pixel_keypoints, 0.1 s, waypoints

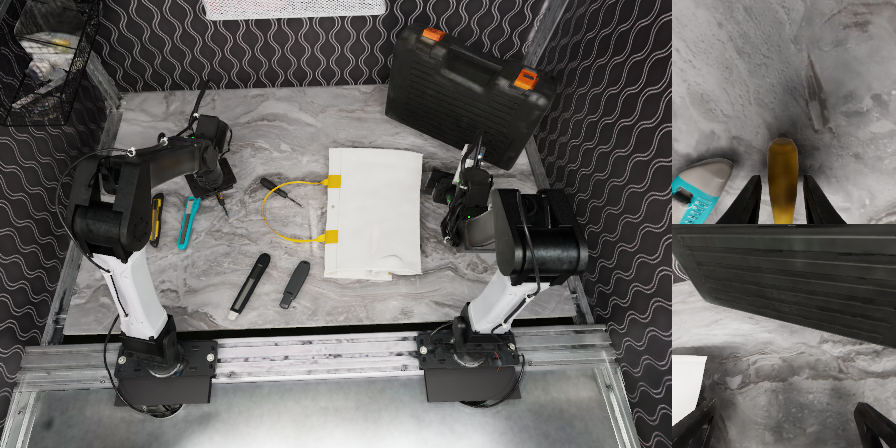R 279 -116 986, 8 -59 80, 98 21 6, 95. L -299 -90 1032, -15 19 97, 89 -41 21, 32. Camera 885, -1 -47 -88

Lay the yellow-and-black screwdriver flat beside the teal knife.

R625469500592419500640435500 L370414474389431478366445476
